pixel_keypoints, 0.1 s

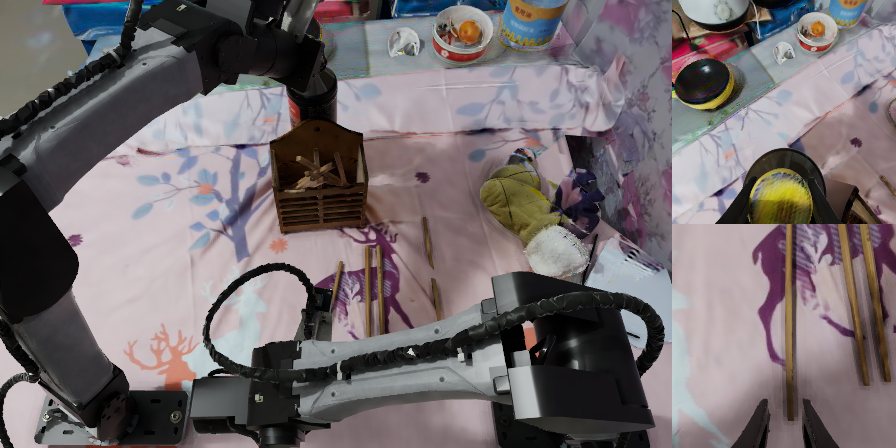R -29 198 672, 8 8 99, 98 15 -9, 26. L -37 -231 683, 39 -22 89, 85 45 -26, 35. Camera 733, -1 -49 -87

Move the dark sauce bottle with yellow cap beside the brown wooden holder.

R468746506465708505500718503 L428225485479247494467239481
